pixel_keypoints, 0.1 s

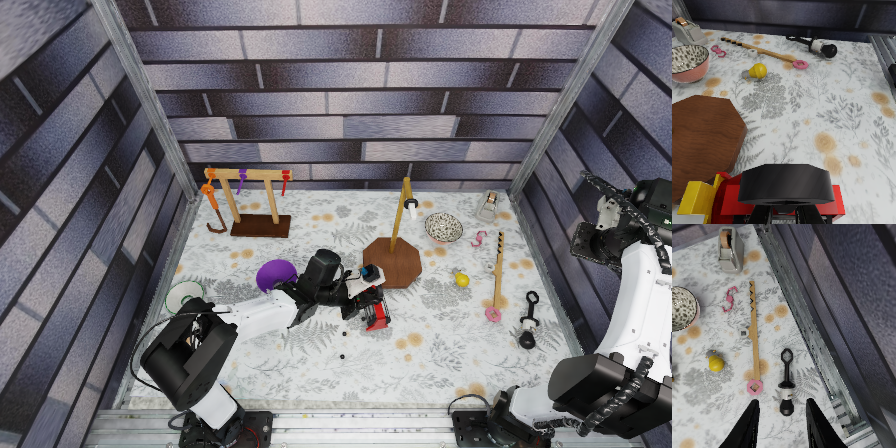R 526 52 719, 22 15 97, 92 31 -25, 35. L 99 179 832, 88 16 45, 17 78 -60, 16. Camera 893, 0 -63 -78

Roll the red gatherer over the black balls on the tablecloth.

R779529500730529501762544499 L497609520540620525537609513
